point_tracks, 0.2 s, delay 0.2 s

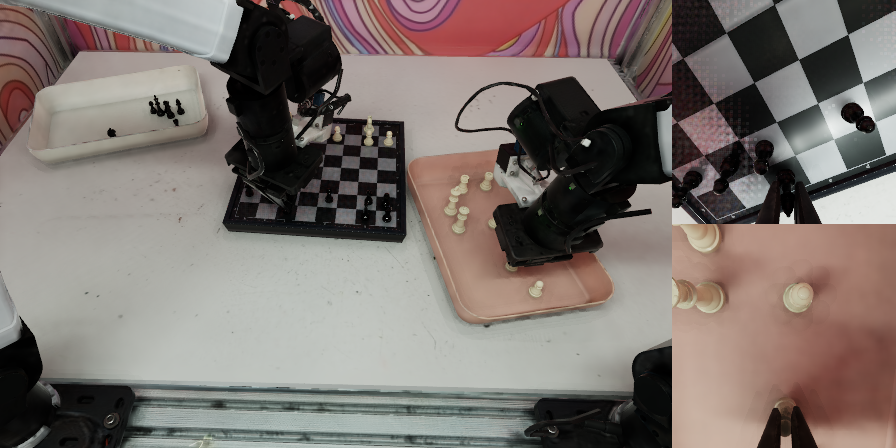R 226 41 570, -5 44 90, 99 -12 11, 8. L -68 -32 609, 6 57 82, 85 40 -34, 8. Camera 483, 0 -66 -75
0: (564.3, 212.4, 0.462)
1: (506.2, 258.1, 0.568)
2: (527.1, 255.2, 0.571)
10: (269.0, 134.7, 0.511)
11: (293.8, 204.4, 0.604)
12: (276.6, 196.4, 0.614)

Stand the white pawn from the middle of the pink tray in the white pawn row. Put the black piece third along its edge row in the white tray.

0: (572.7, 197.2, 0.445)
1: (513.2, 247.3, 0.552)
2: (531.2, 244.9, 0.554)
10: (267.1, 118.9, 0.495)
11: (291.6, 192.4, 0.589)
12: (276.5, 185.6, 0.597)
